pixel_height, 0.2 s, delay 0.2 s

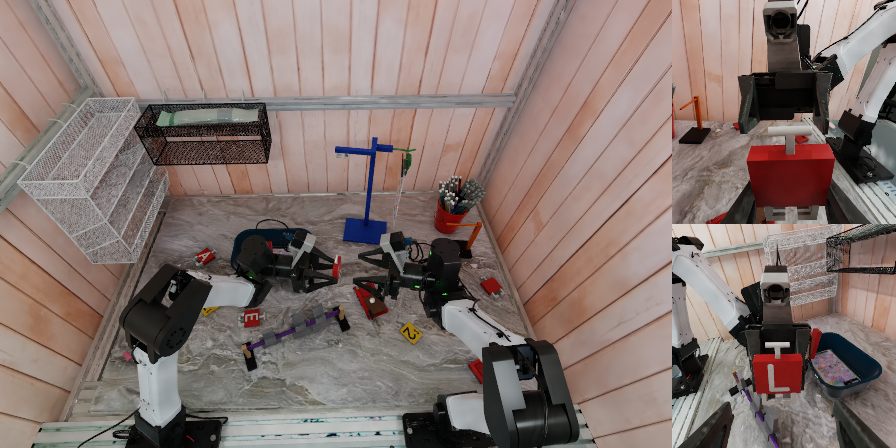R 56 654 408, -98 6 21, 21 16 96, 71. L -6 677 412, 98 -6 -18, -18 -16 -97, 46. Camera 893, 0 77 64, 100 0 0

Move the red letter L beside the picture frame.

R360269240501497501501 L335272214499500500494
